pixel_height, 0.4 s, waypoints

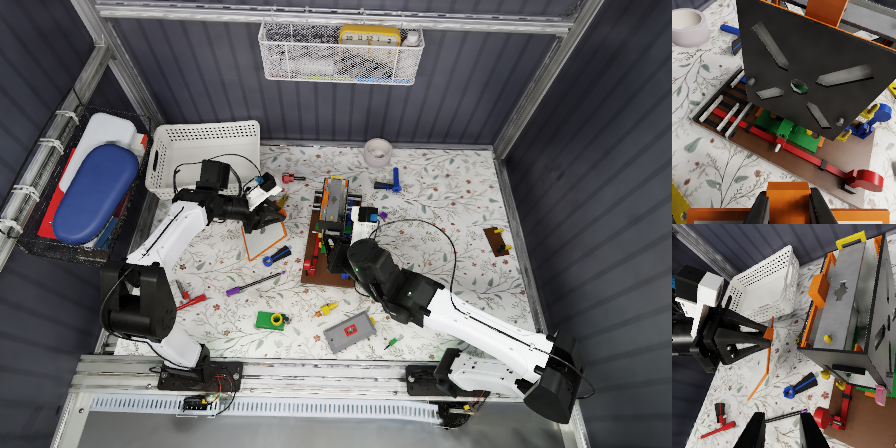R 4 721 359, -52 42 75, 79 57 22, 23. L -133 804 472, 81 55 20, 32 -12 -94, 24. Camera 981, 1 88 48, 100 -2 0

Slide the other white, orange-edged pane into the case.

R318234272492509509499 L288201235513508477476
